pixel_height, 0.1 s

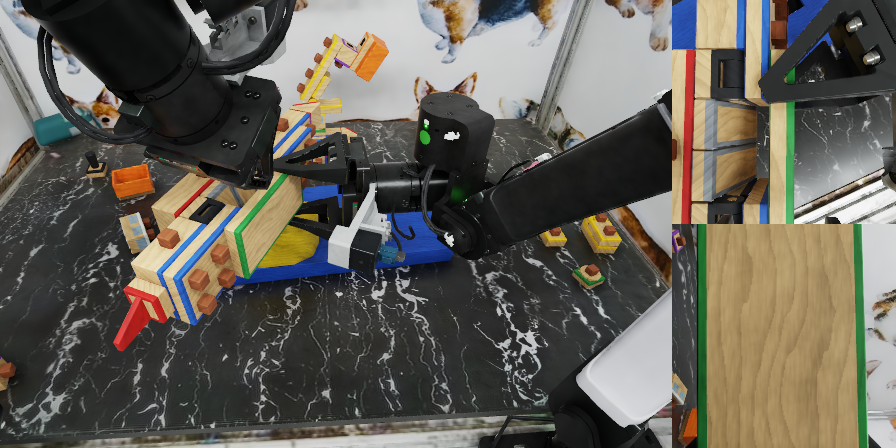R -56 289 375, -100 1 -8, -1 -100 0, 64. L -80 211 306, 18 87 47, 92 1 -38, 40. Camera 505, 0 67 74, 100 0 0

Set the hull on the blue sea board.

R286190220502500502460 L244170291499498501499
